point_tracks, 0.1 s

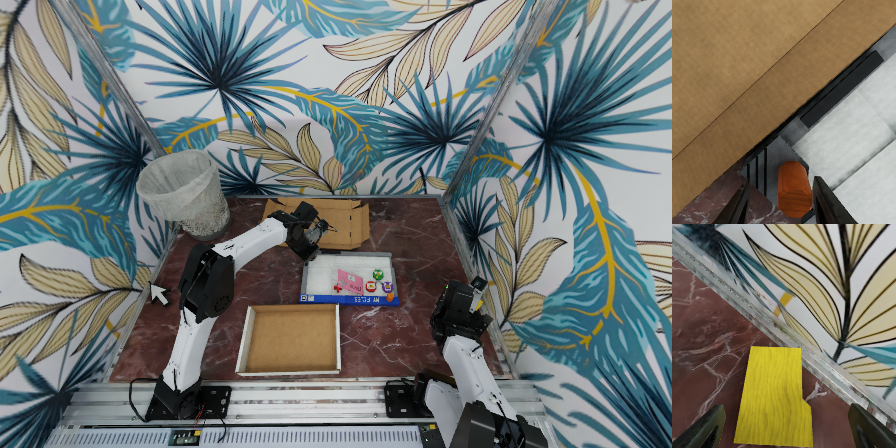R 396 245 733, 69 1 72, 63 48 -61, 89. L -96 107 886, 19 45 87, 70 56 -44, 44. Camera 798, 1 -62 -78
0: (455.1, 316.7, 0.646)
1: (451.9, 294.1, 0.766)
2: (487.0, 319.3, 0.700)
10: (298.5, 240.6, 0.781)
11: (315.2, 259.0, 0.872)
12: (303.6, 248.2, 0.900)

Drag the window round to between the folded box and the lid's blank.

0: (455.1, 316.8, 0.646)
1: (451.8, 294.1, 0.766)
2: (487.1, 319.3, 0.700)
10: (299.5, 241.1, 0.788)
11: (316.0, 258.9, 0.880)
12: (304.9, 248.4, 0.907)
